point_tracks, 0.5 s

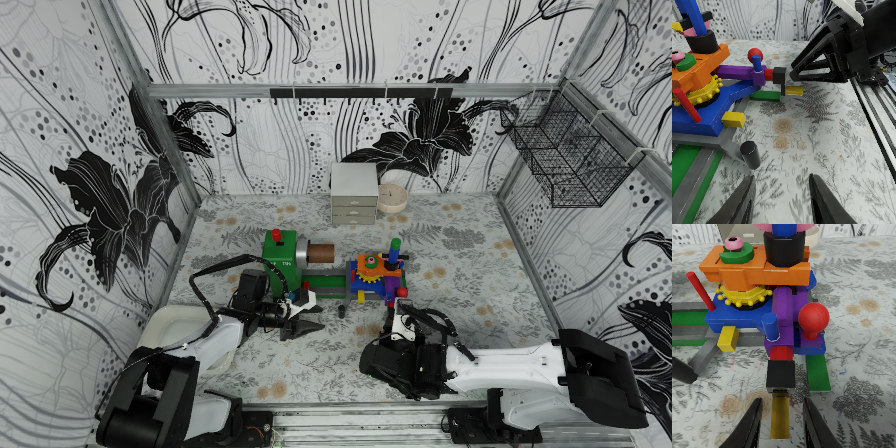R 145 246 805, 0 -33 94, 100 5 2, 32. L -44 233 802, 93 16 34, 10 76 -64, 38. Camera 884, 0 -64 -77
0: (404.2, 358.2, 0.692)
1: (384.0, 322.8, 0.805)
2: (404.9, 323.7, 0.806)
10: (269.7, 314.8, 0.762)
11: (318.8, 329.5, 0.784)
12: (317.4, 307.3, 0.821)

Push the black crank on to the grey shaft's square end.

0: (401.6, 361.2, 0.687)
1: (382.8, 325.4, 0.801)
2: (403.4, 326.7, 0.801)
10: (269.5, 311.8, 0.757)
11: (318.7, 326.9, 0.780)
12: (317.2, 305.0, 0.817)
